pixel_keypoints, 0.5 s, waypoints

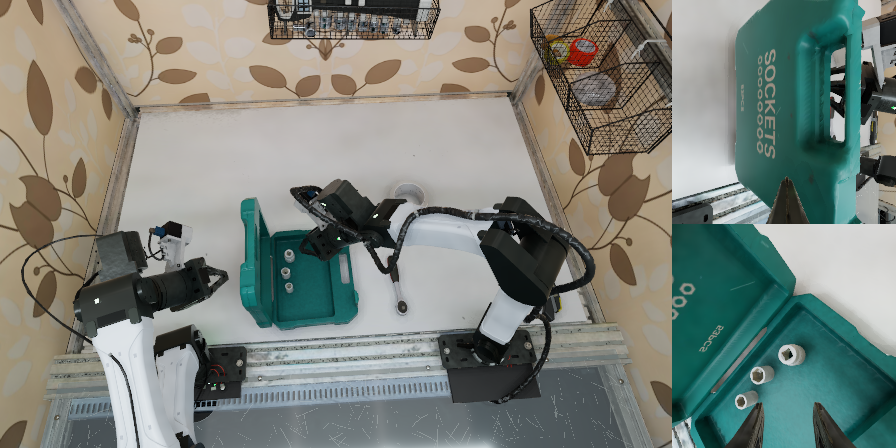R -60 47 914, -65 26 71, 57 -45 69, 32. L -212 98 766, 55 -9 83, 75 -39 -54, 0. Camera 917, 0 -49 -87

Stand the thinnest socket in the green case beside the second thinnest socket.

R509464528473491545495495534 L329600500390576500384581500
